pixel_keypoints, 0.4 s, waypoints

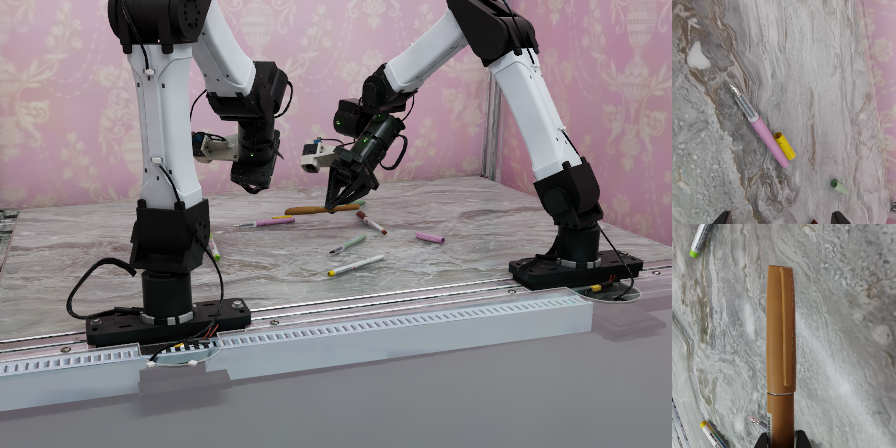R -7 -34 1307, -54 81 -23, 31 45 84, 10. L -143 -83 1306, -11 42 90, 16 -88 44, 43. Camera 376, 0 -96 -26

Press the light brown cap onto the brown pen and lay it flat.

R557368487514446519520450512 L424382494438418493412457494
